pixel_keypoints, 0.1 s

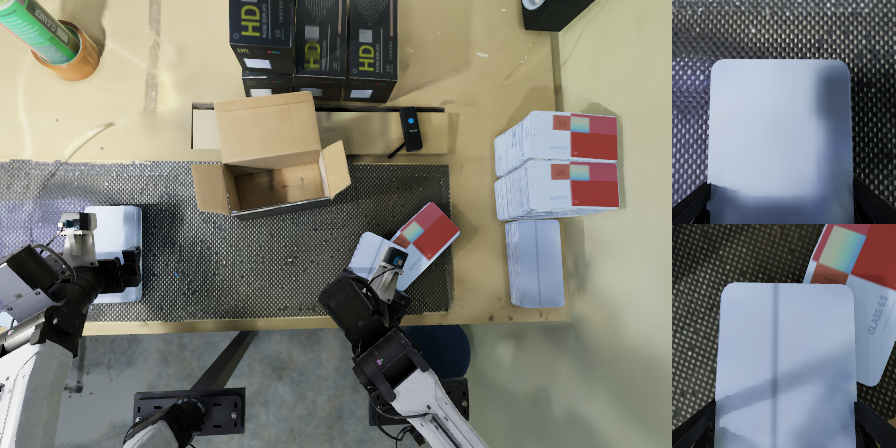R 65 113 706, 7 -35 94, 91 41 9, 90. L -425 55 684, -13 -40 91, 99 -3 13, 90. Camera 769, 9 -9 -99

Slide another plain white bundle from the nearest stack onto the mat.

R513635483503561479533588480 L227571506280515496242516503
